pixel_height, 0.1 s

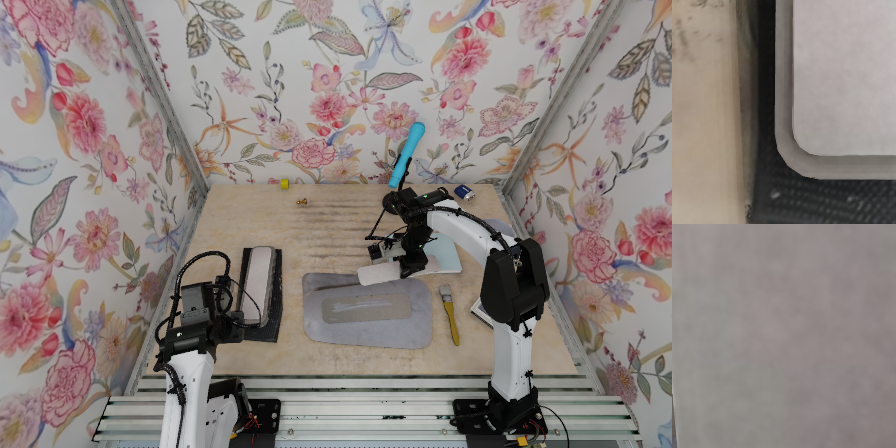R 176 766 474, -18 98 -7, -20 4 98, 57. L -263 757 310, -2 87 50, 100 0 3, 38. Camera 863, 0 77 64, 100 1 0

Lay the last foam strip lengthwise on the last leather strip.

R382282084503512501496 L231323106500500500499
